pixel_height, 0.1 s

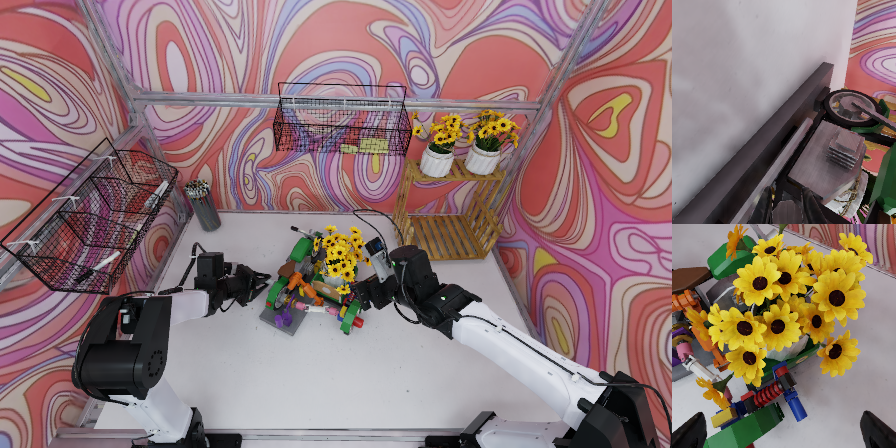R 98 619 414, -44 62 65, 82 0 57, 93. L -188 748 492, 63 52 57, 26 -84 47, 17. Camera 818, 2 72 70, 100 -2 0

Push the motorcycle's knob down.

R369279199500500500501 L265293029484494505495
